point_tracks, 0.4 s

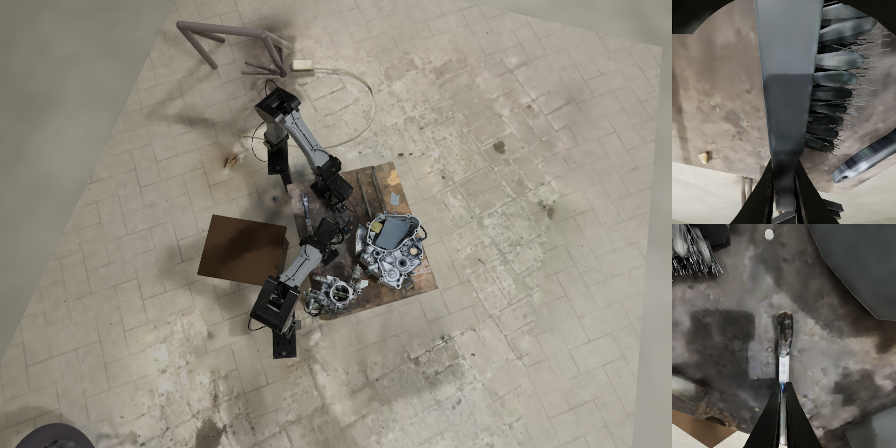R -32 96 1350, 14 11 98, 64 75 -18, 8. L -39 -120 1401, -5 20 98, -81 57 -16, 20. Camera 1798, 0 -25 -97
0: (321.2, 248.8, 1.232)
1: (324.7, 247.4, 1.352)
2: (329.6, 253.2, 1.348)
10: (326.6, 182.3, 1.284)
11: (321.4, 195.1, 1.398)
12: (330.0, 189.2, 1.404)

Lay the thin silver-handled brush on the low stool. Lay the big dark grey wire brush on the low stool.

0: (320.1, 251.6, 1.239)
1: (323.8, 251.9, 1.359)
2: (327.3, 256.0, 1.355)
10: (319.2, 171.5, 1.245)
11: (317.2, 184.2, 1.361)
12: (321.8, 181.4, 1.364)
